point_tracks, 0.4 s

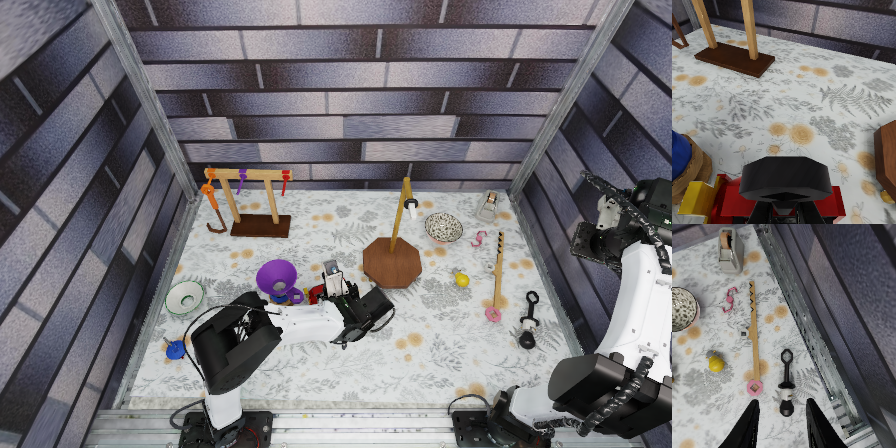R 526 52 719, 22 14 97, 92 31 -25, 35. L -17 153 892, -31 -40 86, 94 -29 20, 16. Camera 893, 0 -63 -78
0: (617.1, 243.3, 0.603)
1: (569.9, 244.1, 0.726)
2: (598.5, 252.7, 0.712)
10: (344.7, 310.6, 0.789)
11: (335.9, 279.9, 0.895)
12: (323.1, 284.4, 0.888)

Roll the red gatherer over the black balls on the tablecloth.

0: (617.1, 243.4, 0.603)
1: (569.8, 244.2, 0.726)
2: (598.6, 252.8, 0.712)
10: (341.7, 308.3, 0.804)
11: (330.7, 280.3, 0.911)
12: (323.7, 282.6, 0.906)
